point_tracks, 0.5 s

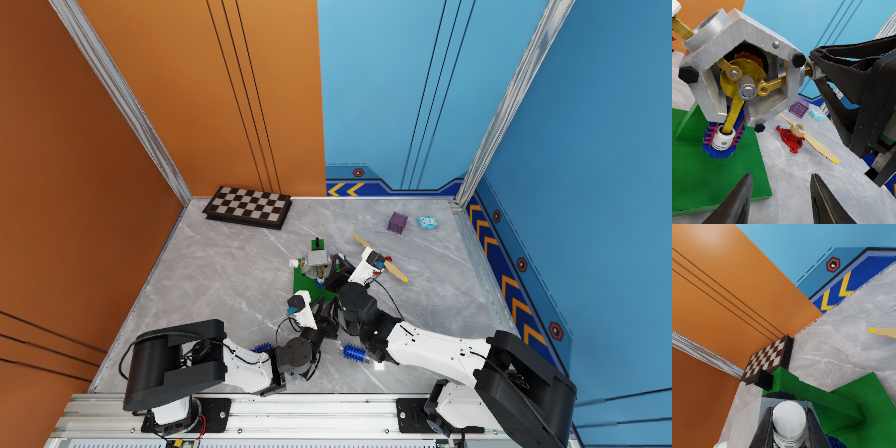R 10 96 697, -20 -65 73, 70 42 58, 21. L -21 204 705, 37 -68 63, 82 -8 -57, 43. Camera 796, -1 -64 -77
0: (350.8, 298.9, 0.610)
1: (334.2, 257.3, 0.685)
2: (344.9, 262.7, 0.709)
10: (308.6, 343.2, 0.629)
11: (337.8, 301.0, 0.687)
12: (318.9, 299.1, 0.723)

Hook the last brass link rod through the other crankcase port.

0: (350.9, 297.6, 0.609)
1: (337.1, 257.3, 0.691)
2: (342.3, 259.9, 0.702)
10: (308.7, 343.2, 0.629)
11: (338.0, 301.0, 0.687)
12: (318.7, 299.0, 0.723)
